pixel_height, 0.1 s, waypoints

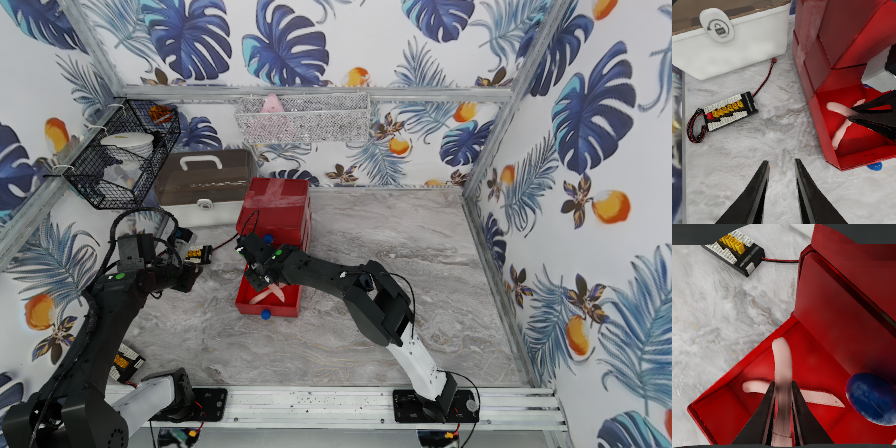R -218 783 445, -40 83 39, 71 0 71, 17. L -374 705 412, 18 76 62, 96 0 -27, 29. Camera 872, 0 78 63, 100 0 0

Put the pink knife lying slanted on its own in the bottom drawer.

R264278050501500501483 L195269167500501500501
